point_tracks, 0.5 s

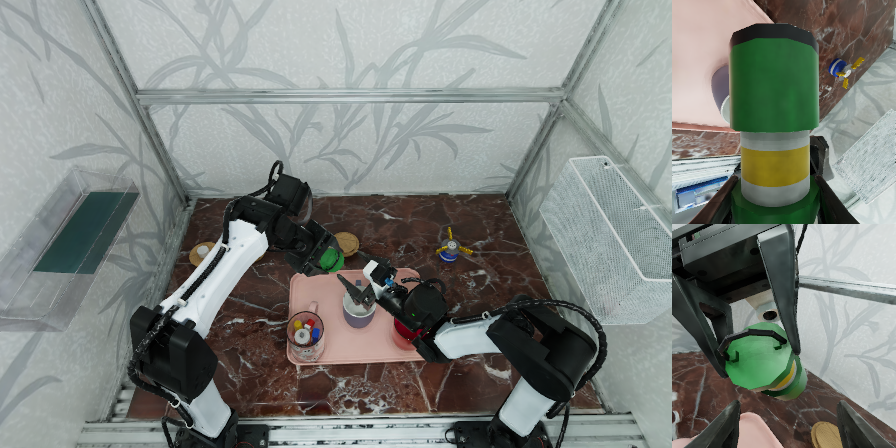R 37 99 797, -75 -58 31, 65 -70 28, 66. L -12 80 772, 61 42 67, 58 -81 -2, 54. Camera 889, 0 -64 -77
0: (393.9, 300.5, 0.760)
1: (339.9, 280.6, 0.785)
2: (363.7, 253.3, 0.809)
10: (293.5, 238.8, 0.691)
11: (340.3, 246.2, 0.771)
12: (321.2, 273.0, 0.773)

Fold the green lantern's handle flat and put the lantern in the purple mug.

0: (396.9, 294.3, 0.701)
1: (347.5, 256.0, 0.728)
2: (368.6, 256.2, 0.797)
10: (315.4, 222.6, 0.726)
11: (351.6, 230.7, 0.815)
12: (343.0, 241.3, 0.822)
